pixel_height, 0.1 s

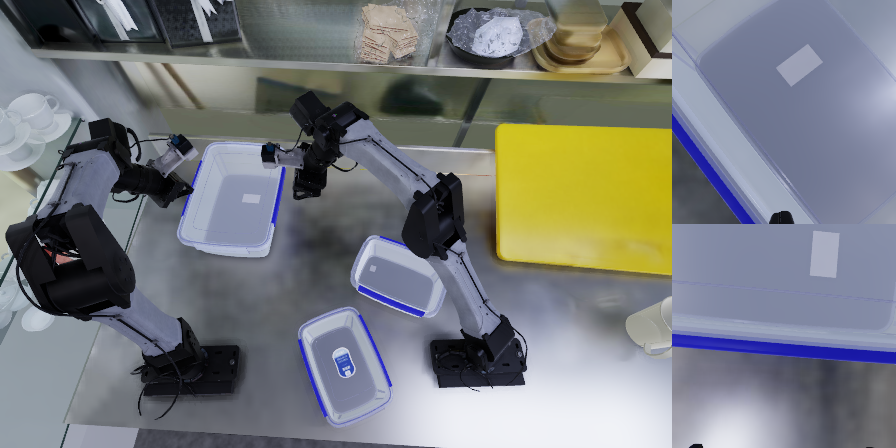R -81 694 502, -44 90 4, 3 -3 100, 70. L -339 689 477, 41 83 37, 73 -6 -69, 0. Camera 837, 1 87 49, 100 -1 0

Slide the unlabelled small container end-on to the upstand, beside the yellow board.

R312183159495492497499 L194198153501486505500
